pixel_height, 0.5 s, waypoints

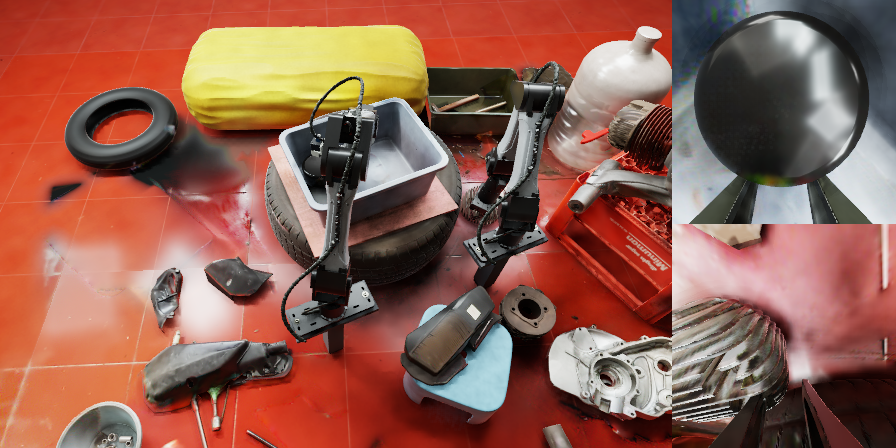R 444 1149 854, -12 99 4, -48 -2 -88, 36. L -8 961 856, -37 92 11, 33 2 94, 45. Camera 1207, -1 82 58, 100 1 0

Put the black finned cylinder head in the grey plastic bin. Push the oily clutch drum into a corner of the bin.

R475212054502501500499 L335173256502499503501
